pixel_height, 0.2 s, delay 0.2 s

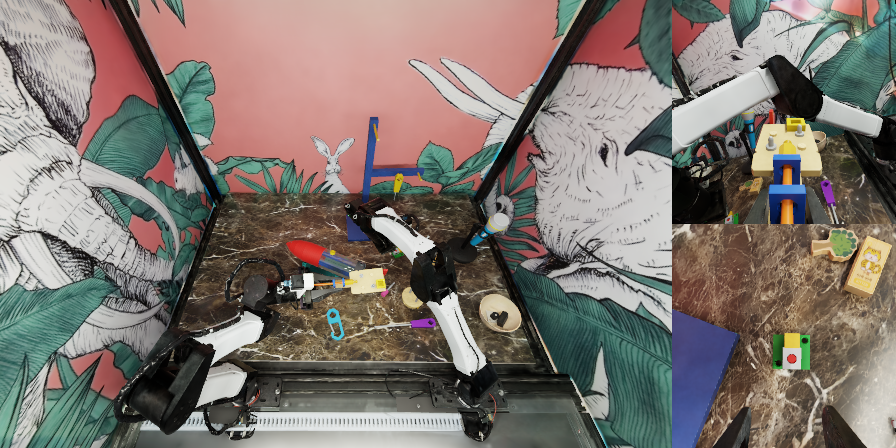R 186 808 552, 47 86 21, 39 2 -92, 46. L 1 621 303, 98 -17 5, 10 29 -95, 20. Camera 886, 0 78 62, 100 0 0

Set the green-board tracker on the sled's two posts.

R390245077499500497501 L337285265500500500480
